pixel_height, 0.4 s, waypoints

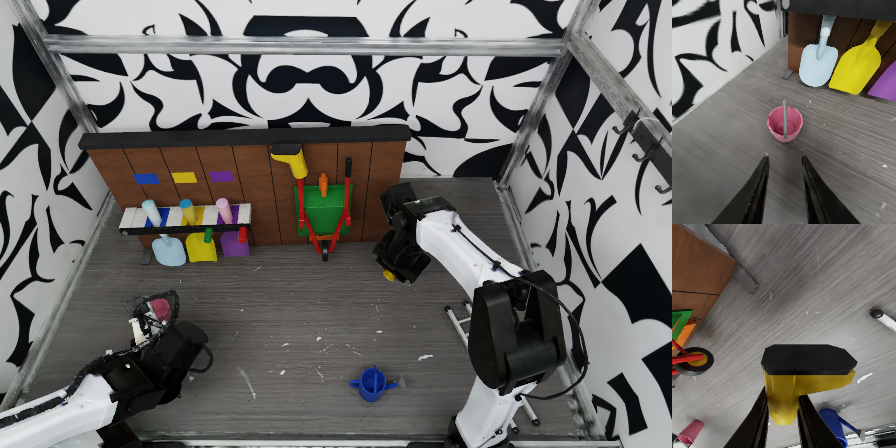R 137 749 477, -7 98 19, 76 17 -62, 28. L -349 785 353, -41 51 75, 88 1 48, 36. Camera 870, 1 78 63, 100 -2 0

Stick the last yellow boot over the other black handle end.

R388239218540473496494 L157330085500500500499
